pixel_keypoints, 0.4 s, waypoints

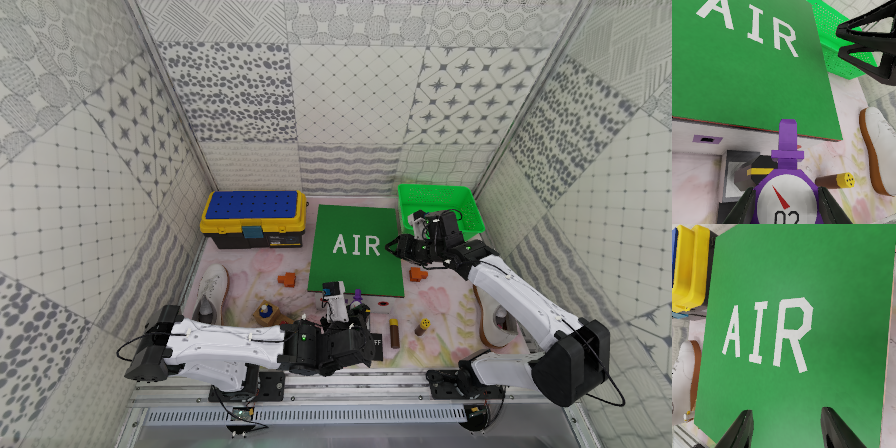R 174 76 809, -57 5 82, 78 34 52, 44. L 50 219 693, 40 -27 87, 86 -22 -46, 37. Camera 886, 2 -63 -77

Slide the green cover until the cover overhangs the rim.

R581524551552529580573534551 L504686581511645603505644568
